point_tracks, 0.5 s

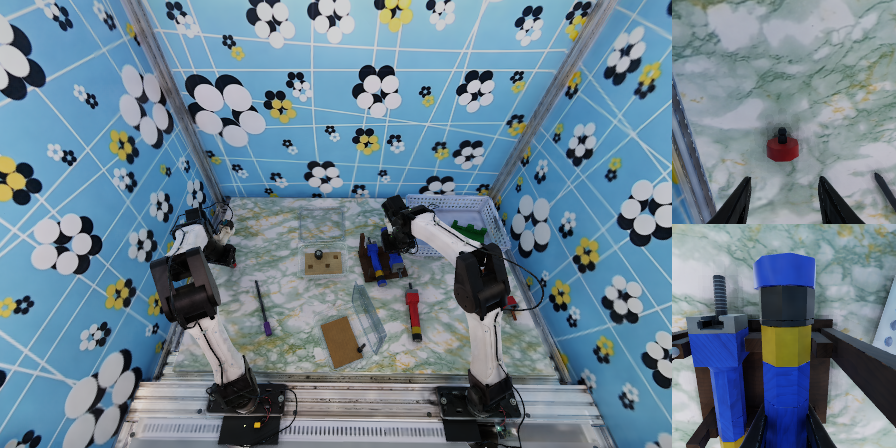R 195 90 986, -4 44 90, 99 -11 10, 26. L -377 123 977, 7 41 91, 98 15 -14, 45. Camera 896, 0 -64 -77
0: (400.6, 236.0, 0.878)
1: (385.7, 250.9, 0.984)
2: (398.6, 249.2, 0.988)
10: (209.9, 248.2, 0.868)
11: (235.1, 261.5, 0.973)
12: (217.6, 258.4, 0.981)

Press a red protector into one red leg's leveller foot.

0: (400.8, 237.2, 0.883)
1: (389.5, 251.4, 0.990)
2: (395.2, 250.6, 0.992)
10: (211.8, 250.1, 0.879)
11: (236.4, 263.1, 0.983)
12: (218.8, 259.9, 0.992)
